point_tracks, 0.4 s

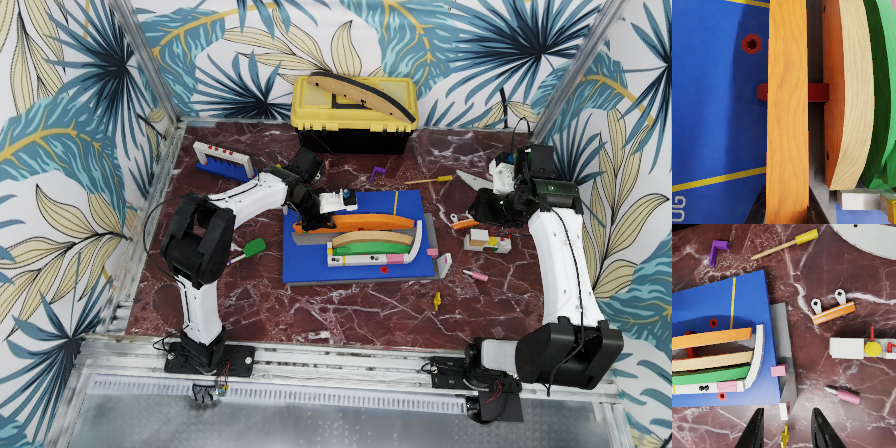R 313 -27 887, -19 5 98, 97 19 18, 29. L -10 -5 1043, 53 39 75, 5 88 -48, 20. Camera 979, 1 -50 -87
0: (512.5, 206.4, 0.769)
1: (468.5, 209.5, 0.882)
2: (488.8, 213.9, 0.891)
10: (304.5, 202.3, 0.952)
11: (332.4, 229.0, 1.033)
12: (331.7, 215.5, 1.052)

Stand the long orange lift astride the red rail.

0: (512.5, 206.3, 0.769)
1: (468.8, 209.5, 0.882)
2: (488.6, 213.9, 0.891)
10: (305.0, 203.3, 0.959)
11: (331.9, 226.8, 1.045)
12: (331.6, 220.1, 1.055)
